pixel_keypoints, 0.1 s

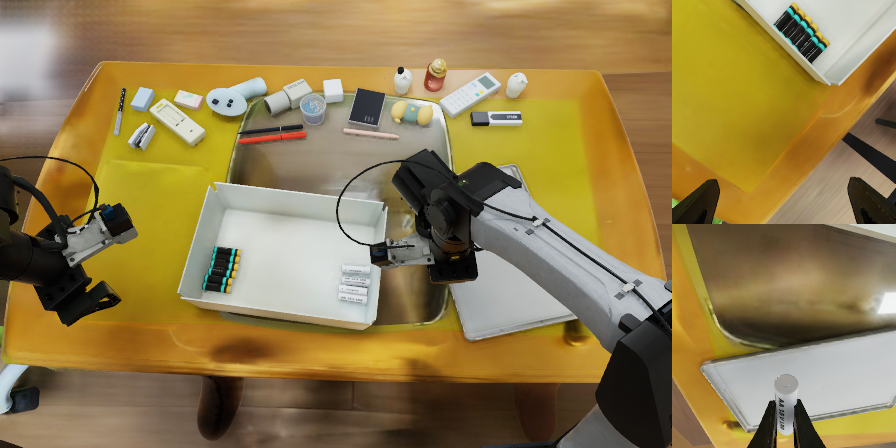R 174 62 763, 14 35 93, -6 -93 36, 13. L -342 75 690, 23 27 94, 59 73 -35, 91. Camera 818, 0 -44 -90

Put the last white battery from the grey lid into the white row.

R588502478585547487584528480 L195553501282625499248532502
